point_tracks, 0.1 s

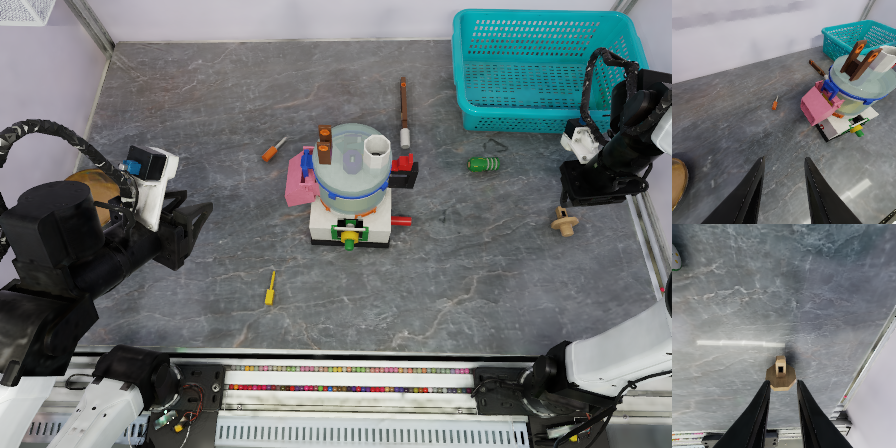R 416 -41 680, 9 37 92, 99 -9 -6, 27. L -202 -28 547, 39 -49 78, 89 40 -20, 41. Camera 693, -3 -38 -92
0: (614.1, 165.5, 0.570)
1: (561.1, 202.0, 0.682)
2: (588.7, 199.4, 0.679)
10: (121.1, 250.5, 0.453)
11: (209.8, 213.1, 0.541)
12: (173.8, 195.8, 0.553)

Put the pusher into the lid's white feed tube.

0: (605.0, 174.4, 0.591)
1: (553.3, 209.4, 0.702)
2: (578.8, 206.7, 0.701)
10: (121.1, 250.6, 0.453)
11: (209.5, 213.0, 0.541)
12: (174.1, 196.0, 0.553)
